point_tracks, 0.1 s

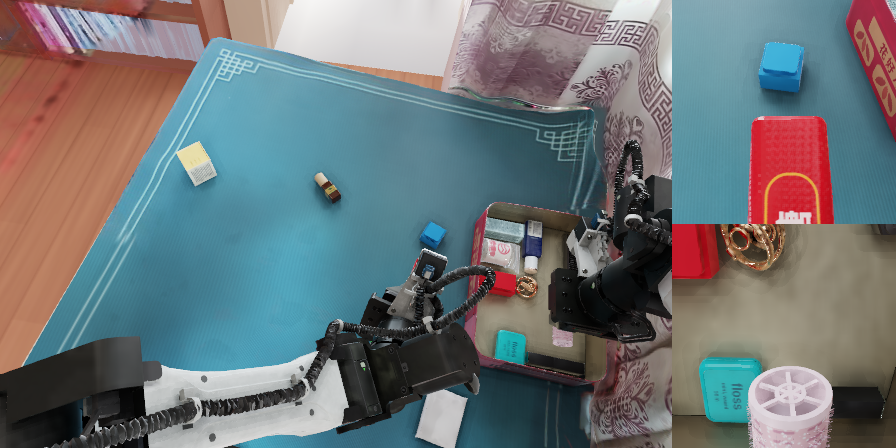R 306 128 599, -1 43 90, 98 18 -8, 24. L 109 101 631, 33 -40 86, 91 38 -18, 28. Camera 699, 0 -42 -91
0: (616.2, 293.0, 0.491)
1: (548.4, 316.2, 0.601)
2: (581.7, 322.6, 0.597)
10: (394.7, 349.8, 0.528)
11: (429.4, 302.4, 0.627)
12: (397.5, 288.6, 0.635)

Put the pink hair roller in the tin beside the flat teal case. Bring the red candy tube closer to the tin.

0: (616.1, 293.1, 0.494)
1: (552.9, 315.0, 0.605)
2: (577.5, 320.2, 0.602)
10: (394.6, 350.6, 0.528)
11: (426.3, 301.6, 0.628)
12: (401.0, 290.6, 0.634)
